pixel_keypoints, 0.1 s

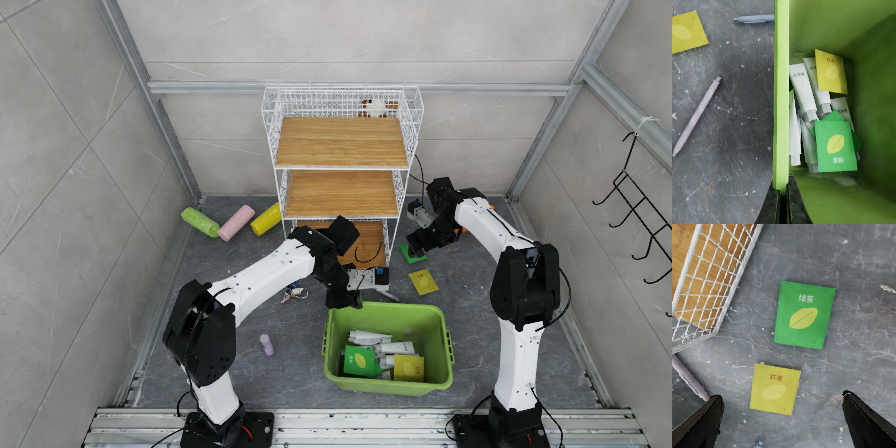R 255 72 968, -15 51 85, 89 -31 34, 87. L 51 189 792, 49 66 57, -7 69 -72, 3. Camera 883, 0 -65 -76

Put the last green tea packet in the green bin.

R600500522570541522603525515 L497576500521623503522615497
